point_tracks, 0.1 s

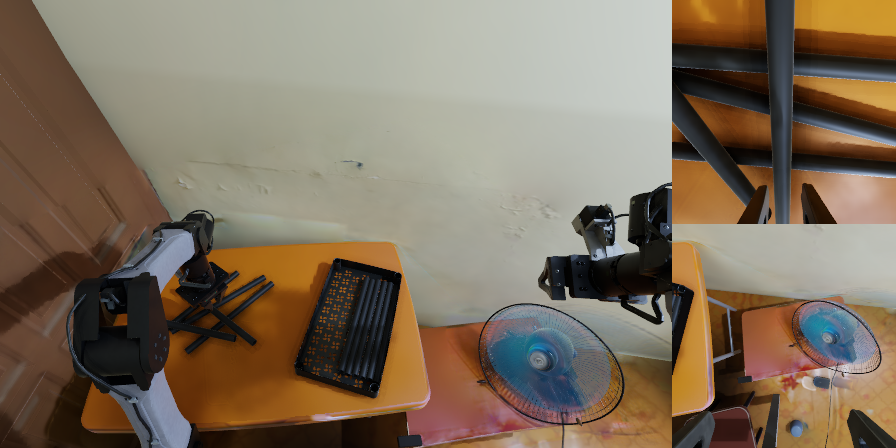R 408 101 607, 3 24 97, 100 4 -5, 92. L -298 190 846, 0 68 73, 59 -59 55, 23. Camera 819, 0 -69 -73
0: (624.7, 275.6, 0.490)
1: (538.6, 280.8, 0.609)
2: (605.0, 284.1, 0.604)
10: (198.8, 273.9, 0.758)
11: (219.8, 296.4, 0.857)
12: (205.7, 309.1, 0.834)

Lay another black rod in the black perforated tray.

0: (624.8, 275.6, 0.490)
1: (538.6, 280.9, 0.609)
2: (605.1, 284.2, 0.604)
10: (197.8, 273.8, 0.757)
11: (218.5, 296.9, 0.855)
12: (204.6, 309.3, 0.832)
